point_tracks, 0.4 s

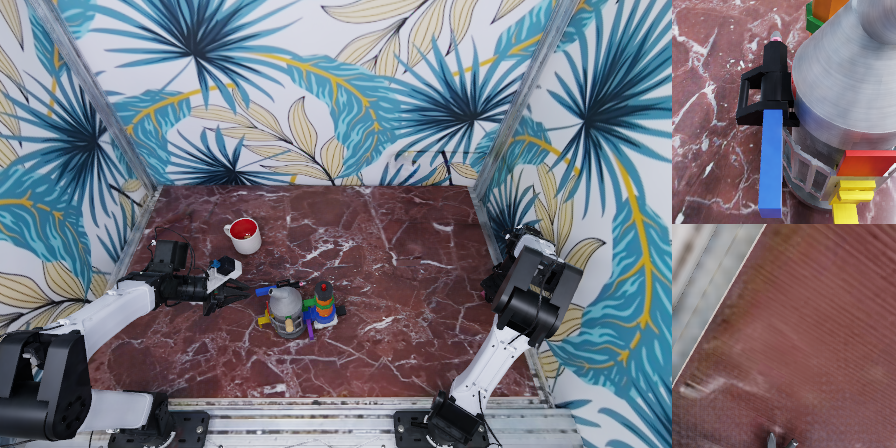R 431 206 950, -3 64 77, -83 41 -37, 13. L -220 164 820, 84 16 52, 24 75 -62, 18. Camera 883, 1 -62 -78
0: (508.5, 275.2, 0.858)
1: (494.5, 295.0, 0.956)
2: (486.6, 300.8, 0.943)
10: (192.1, 288.8, 0.757)
11: (245.4, 298.8, 0.808)
12: (244.2, 285.2, 0.832)

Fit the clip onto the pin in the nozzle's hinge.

0: (504.1, 263.8, 0.788)
1: (484.2, 281.6, 0.893)
2: (479.8, 286.2, 0.885)
10: (204.4, 272.7, 0.691)
11: (263.1, 276.9, 0.744)
12: (258.9, 265.0, 0.769)
